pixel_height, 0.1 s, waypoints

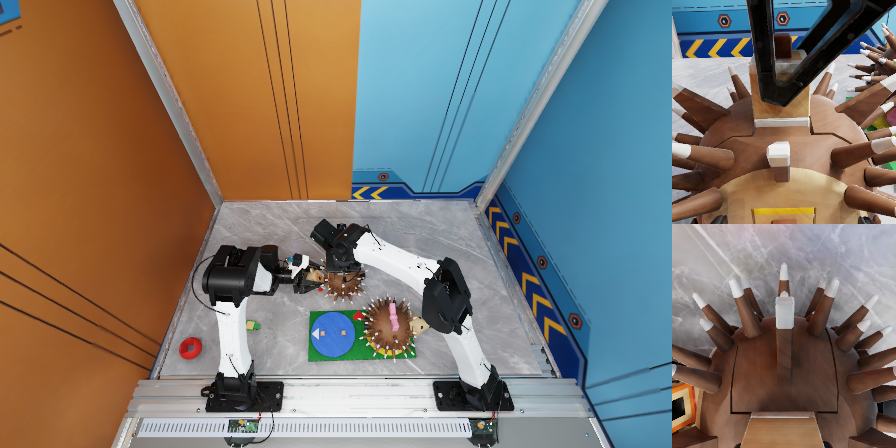R 15 767 471, -1 94 35, 100 0 4, 31. L -54 820 464, 100 6 1, 1 3 -100, 59. Camera 884, 0 76 65, 100 1 0

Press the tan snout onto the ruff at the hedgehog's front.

R342266118500500500469 L320278051493493504458
